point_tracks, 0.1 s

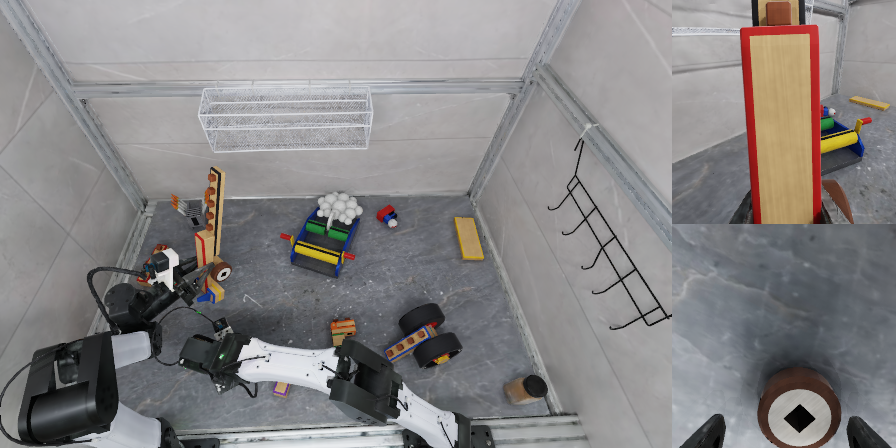R -229 349 832, -16 40 90, 87 -38 32, 71. L -316 94 828, 67 -60 43, 74 52 -43, 31. Camera 912, 2 -61 -79
0: (236.2, 367.3, 0.724)
1: (223.0, 378.2, 0.818)
2: (259.0, 358.7, 0.847)
10: (160.4, 297.4, 0.776)
11: (211.0, 269.0, 0.818)
12: (198.8, 256.9, 0.839)

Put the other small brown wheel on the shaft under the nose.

0: (239.5, 367.0, 0.740)
1: (227.2, 378.4, 0.834)
2: (262.7, 358.7, 0.862)
10: (160.3, 297.4, 0.776)
11: (207.2, 265.2, 0.824)
12: (202.4, 260.5, 0.832)
